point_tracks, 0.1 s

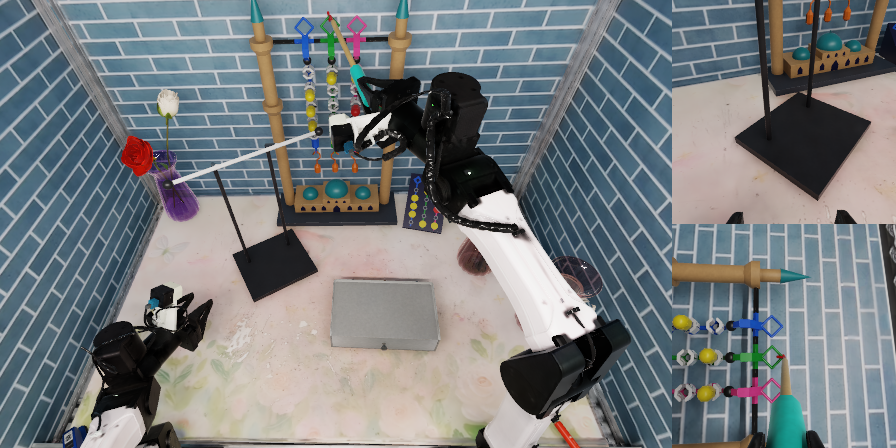R 49 -224 595, -57 -67 48, -3 -56 -83, 20. L -297 169 775, 36 -56 75, 93 26 -26, 45. Camera 847, -3 -65 -76
0: (413.8, 128.2, 0.537)
1: (364.9, 98.9, 0.611)
2: (365.8, 78.0, 0.578)
10: (157.8, 347.4, 0.685)
11: (211.1, 306.9, 0.766)
12: (186.3, 297.5, 0.783)

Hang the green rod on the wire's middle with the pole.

0: (414.7, 133.2, 0.537)
1: (365.3, 100.7, 0.605)
2: (365.6, 90.2, 0.589)
10: (157.9, 347.5, 0.685)
11: (211.4, 307.0, 0.766)
12: (186.3, 297.4, 0.783)
